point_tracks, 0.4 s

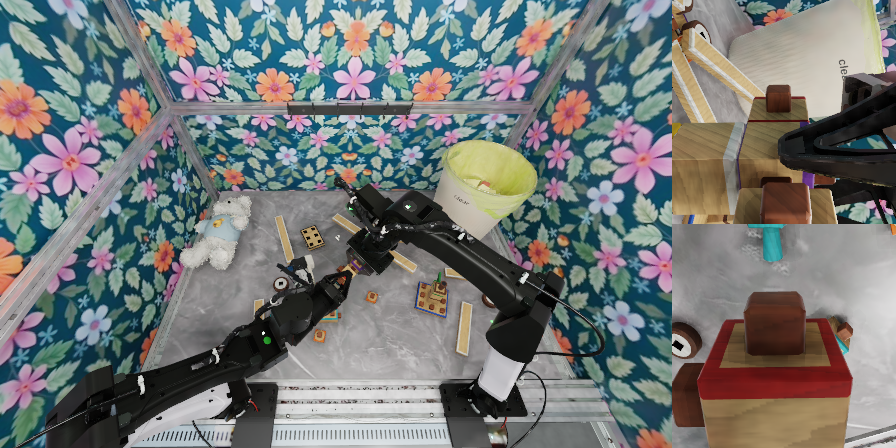R 52 106 640, -34 55 76, 69 70 -19, 31. L 22 132 622, 64 -48 60, 35 -52 -78, 31. Camera 799, 0 -62 -78
0: (378.5, 242.5, 0.548)
1: (349.3, 258.3, 0.645)
2: (363.4, 272.9, 0.635)
10: (311.4, 310.9, 0.550)
11: (349.0, 273.7, 0.603)
12: (341.3, 281.0, 0.642)

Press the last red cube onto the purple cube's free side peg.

0: (380.5, 242.0, 0.544)
1: (354.7, 261.6, 0.638)
2: (360.2, 267.4, 0.635)
10: (311.4, 310.9, 0.550)
11: (346.6, 276.0, 0.615)
12: (343.5, 278.9, 0.630)
